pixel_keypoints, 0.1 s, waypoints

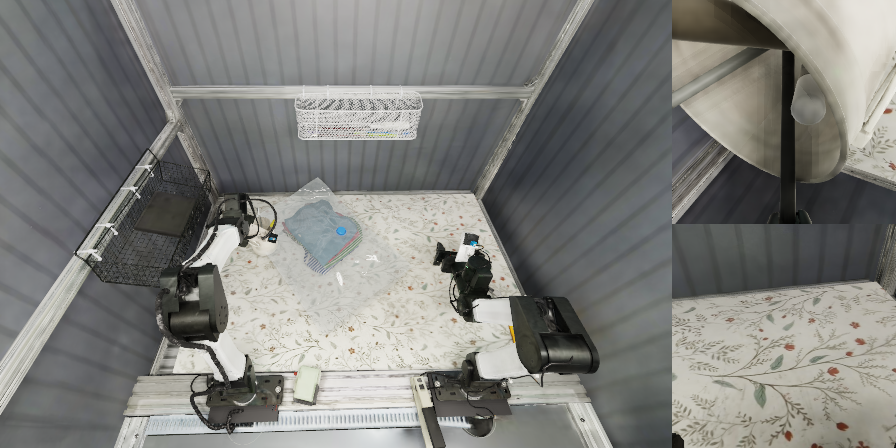R 390 78 906, 11 -60 79, 99 11 -5, 95. L -321 19 939, -26 3 96, -27 96 -10, 6. Camera 885, 0 -63 -78

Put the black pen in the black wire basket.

L404508499407512500408505499
